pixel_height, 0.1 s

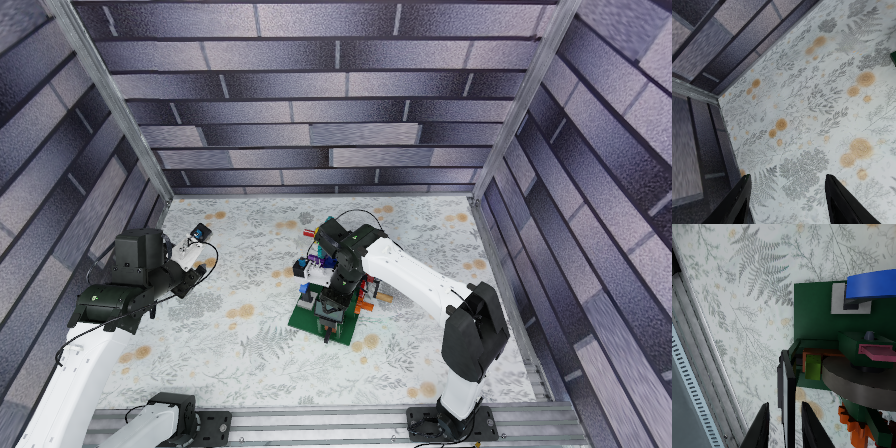R -15 734 344, -33 93 -14, 31 25 92, 25. L -324 618 396, 3 66 75, 77 46 -44, 56. Camera 903, 0 78 63, 100 0 0

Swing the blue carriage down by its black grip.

R329305169500500500501 L178265273489487498499
